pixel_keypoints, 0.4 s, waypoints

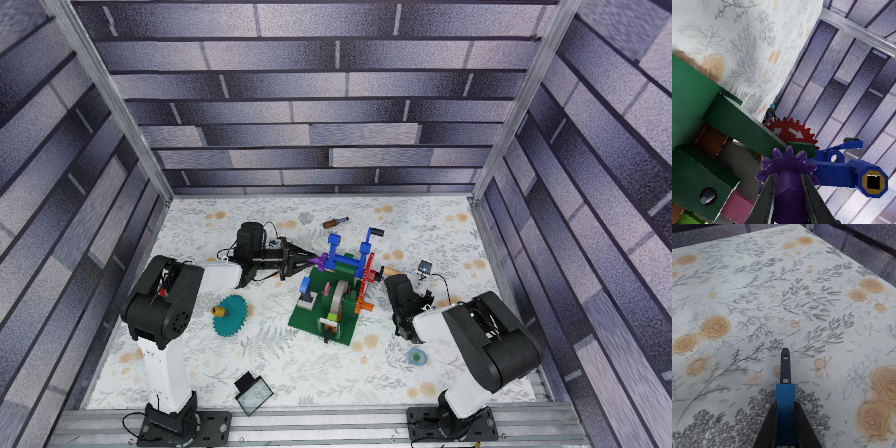R 238 185 953, 39 -24 89, 89 36 -29, 14. L -70 99 921, 95 3 31, 15 -91 -38, 20. Camera 903, 0 -63 -78

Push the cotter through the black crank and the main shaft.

R558663358561625378568630383 L433553500476548504475557496
